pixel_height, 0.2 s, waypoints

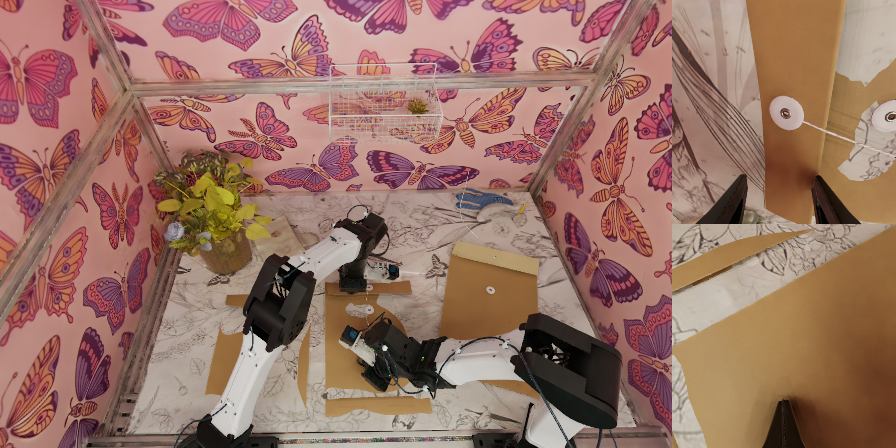R 45 887 298, -52 80 29, 49 0 87, 0. L 23 871 503, -4 99 12, -1 12 -99, 49. Camera 904, -2 78 63, 100 2 0

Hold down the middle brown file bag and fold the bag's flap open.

R364365006498500497500 L350276063510498497501
